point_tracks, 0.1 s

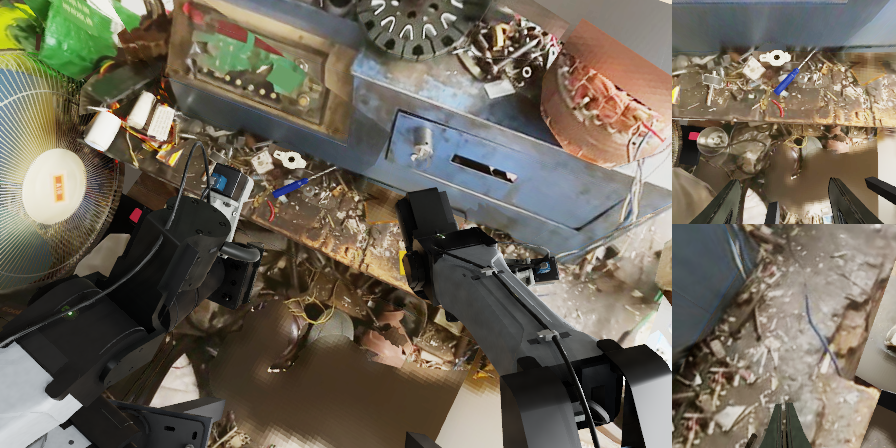R 219 89 698, 59 16 79, 9 96 -26, 4. L -125 22 588, 22 -29 93, 92 37 -11, 63. Camera 708, 0 -29 -96
0: (453.9, 279.3, 0.603)
1: (484.6, 276.5, 0.701)
2: (487.4, 293.2, 0.695)
10: (183.8, 280.2, 0.477)
11: (265.0, 254.1, 0.584)
12: (204.6, 229.4, 0.593)

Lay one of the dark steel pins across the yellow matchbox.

0: (457.4, 274.0, 0.571)
1: (486.5, 263.0, 0.671)
2: (489.2, 277.4, 0.668)
10: (183.8, 280.0, 0.477)
11: (265.5, 254.0, 0.584)
12: (204.3, 229.1, 0.593)
